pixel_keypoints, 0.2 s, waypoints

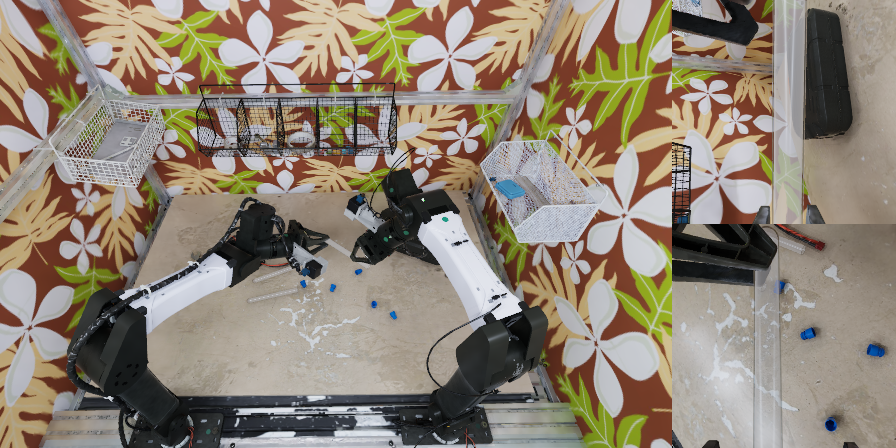R 61 64 765, -51 40 76, 64 -42 65, 53. L -31 42 811, 85 -7 52, -24 83 50, 13. Camera 874, -1 -65 -76

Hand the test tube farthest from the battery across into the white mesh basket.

R556515492512555487532530495 L444526488489523479491513486
